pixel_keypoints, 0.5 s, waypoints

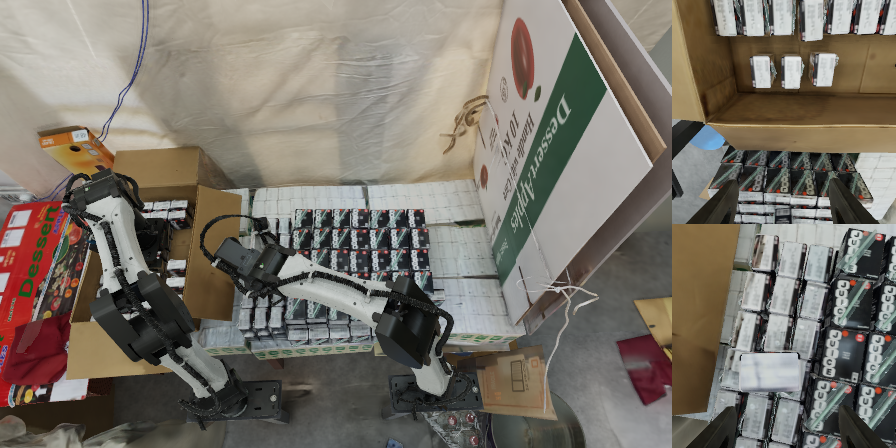R -150 98 877, -10 -2 99, 98 -18 10, 67. L -399 75 862, 1 50 86, -5 -86 50, 60. Camera 967, 0 -49 -87

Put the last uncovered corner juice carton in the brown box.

R485598452462587460504577458 L305511502332528499326572503
